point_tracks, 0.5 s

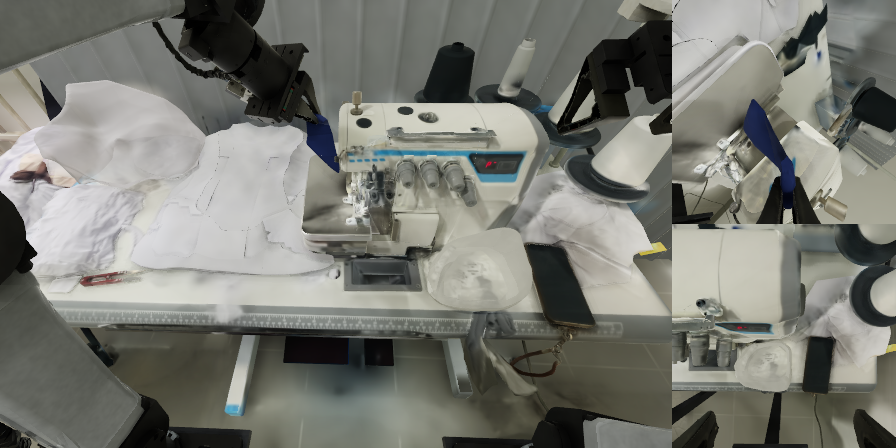R 284 -102 299, 2 23 97, 100 1 -2, 93. L -36 -166 452, 53 21 82, 36 -93 1, 9. Camera 468, -2 -66 -75
0: (791.8, 14.3, 0.183)
1: (559.5, 123.6, 0.300)
2: (673.0, 123.6, 0.298)
10: (253.1, 63.4, 0.353)
11: (316.0, 106.5, 0.452)
12: (309.1, 123.9, 0.452)

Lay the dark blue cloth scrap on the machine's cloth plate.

10: (251.2, 97.8, 0.362)
11: (313.3, 136.0, 0.459)
12: (307.2, 150.1, 0.459)
